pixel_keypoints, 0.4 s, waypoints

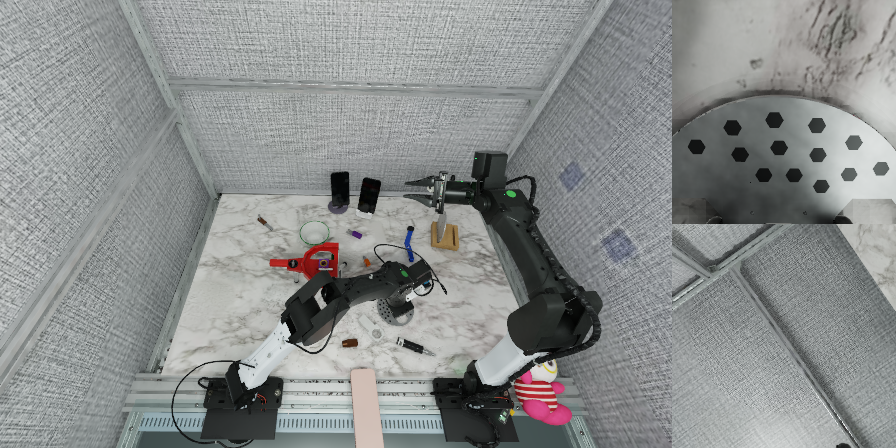R 190 -89 719, -93 -11 35, 0 95 30, 27. L 194 267 899, 17 54 82, 41 72 -56, 47. Camera 882, 2 -62 -79

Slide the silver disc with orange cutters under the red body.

R623454500573438502572460498 L561591460563615478559606450
